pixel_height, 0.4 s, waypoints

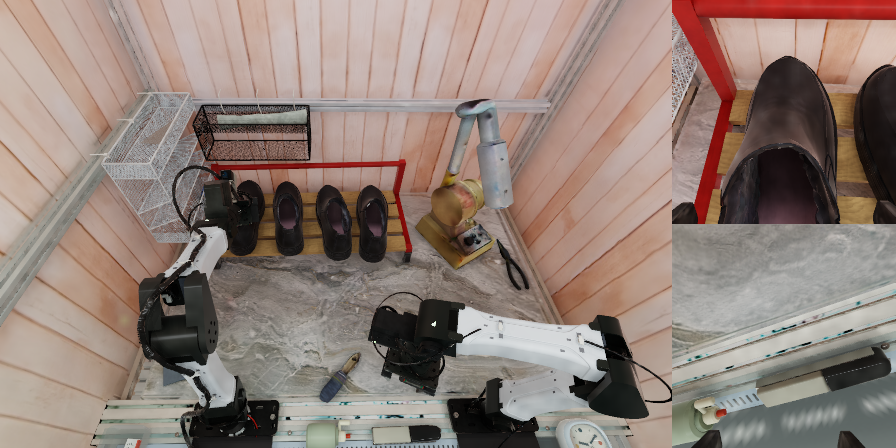R 155 740 170, -7 98 -16, 93 0 -36, 60. L -282 675 624, -9 55 83, 99 1 11, 91. Camera 871, 1 77 64, 100 -1 0

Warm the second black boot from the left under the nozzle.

R404381131500500500501 L234210247494495499501
